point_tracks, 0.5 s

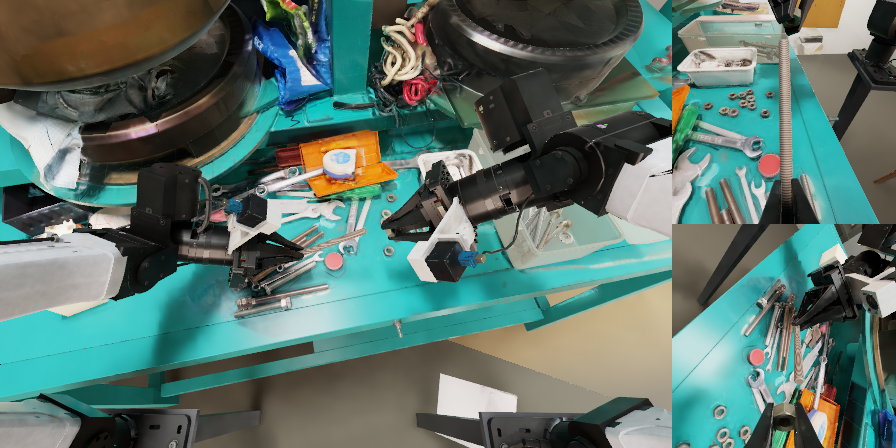R 76 6 437, -78 32 53, -54 -77 -33, 16. L -62 44 497, 94 13 33, 6 86 -50, 9. Camera 551, 0 -47 -88
0: (486.8, 195.1, 0.373)
1: (400.2, 238.6, 0.443)
2: (386.9, 217.6, 0.431)
10: (210.5, 244.4, 0.458)
11: (295.0, 261.8, 0.490)
12: (295.1, 244.4, 0.505)

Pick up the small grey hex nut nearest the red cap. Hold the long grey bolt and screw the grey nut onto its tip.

0: (487.6, 191.2, 0.365)
1: (393.9, 229.1, 0.429)
2: (386.8, 217.3, 0.422)
10: (210.0, 242.3, 0.454)
11: (295.7, 257.8, 0.484)
12: (296.1, 245.5, 0.494)
